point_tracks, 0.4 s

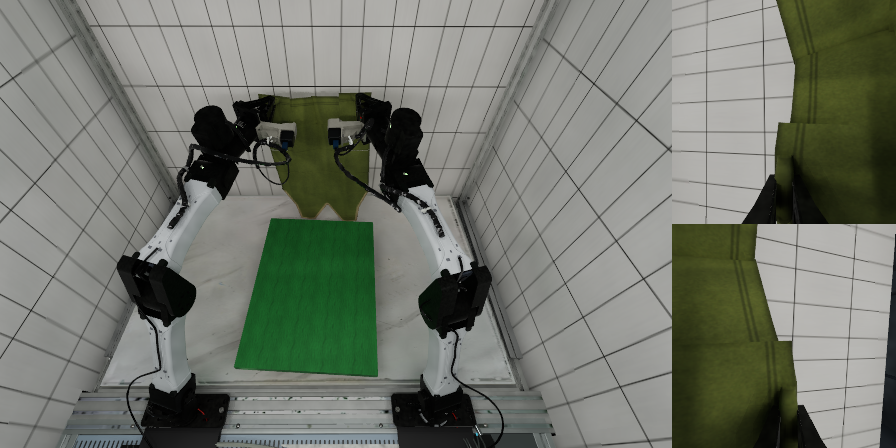R 57 -293 701, -39 -84 38, -6 -39 -92, 11. L -160 -297 726, 48 -79 38, -2 42 91, 11. Camera 886, 0 -63 -78
0: (383.4, 136.8, 0.656)
1: (360.1, 104.8, 0.715)
2: (360.4, 94.6, 0.686)
10: (240.9, 135.6, 0.680)
11: (271.7, 107.4, 0.740)
12: (269.4, 97.2, 0.711)

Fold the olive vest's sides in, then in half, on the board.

0: (388.5, 147.3, 0.591)
1: (362.6, 111.4, 0.650)
2: (363.1, 104.1, 0.632)
10: (224.3, 141.9, 0.602)
11: (259.3, 107.8, 0.657)
12: (257.1, 100.4, 0.639)
